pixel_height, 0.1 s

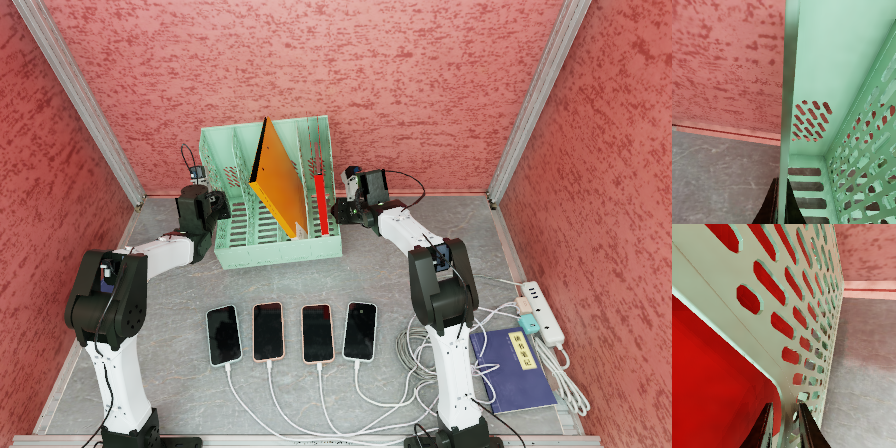R -4 778 711, -54 61 58, 84 40 36, 18. L -332 735 735, -9 29 95, 99 -7 11, 3. Camera 908, -1 76 65, 100 1 0

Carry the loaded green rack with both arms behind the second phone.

R336220092495502499493 L218203139494502508497
